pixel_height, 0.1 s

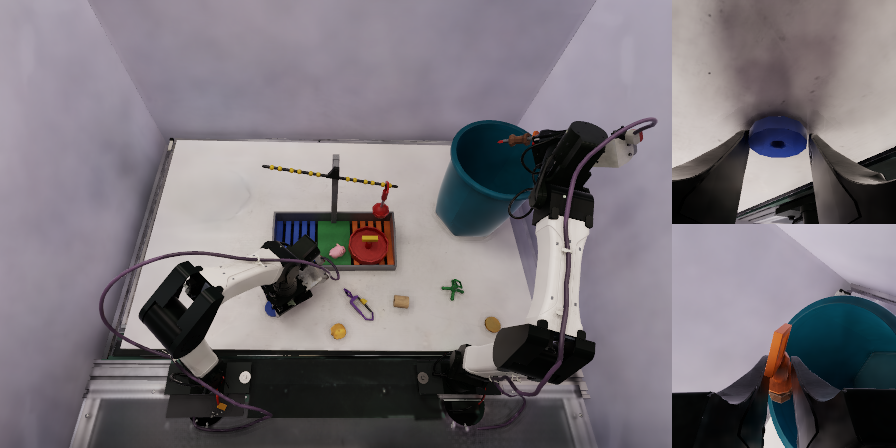R 469 582 551, 51 22 83, 45 75 -48, 15. L -136 969 298, -1 100 -1, 57 0 -82, 46. Camera 987, 2 87 49, 100 -2 0

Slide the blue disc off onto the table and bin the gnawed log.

R543125425469492456485 L277305018500500500454
